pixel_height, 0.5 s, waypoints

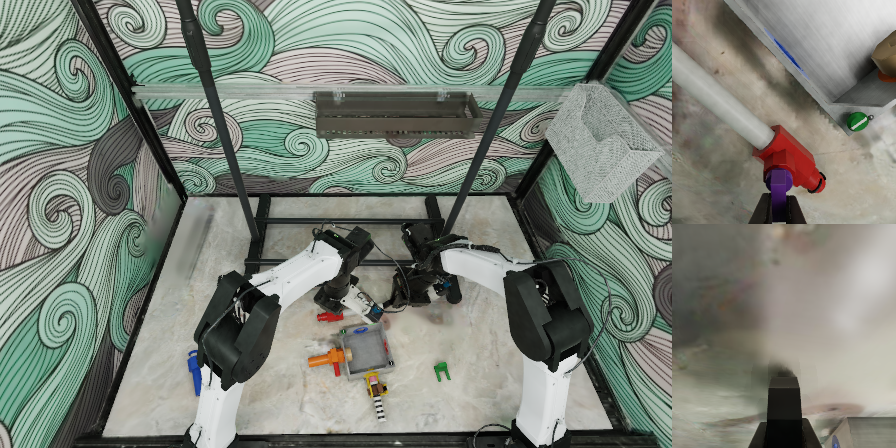R 165 811 395, -38 92 -7, 19 0 -98, 14. L 8 771 365, 1 100 0, -53 1 -85, 7. Camera 844, 1 78 63, 100 -1 0

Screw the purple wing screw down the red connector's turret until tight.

R396301033500500500486 L337305077501560501493
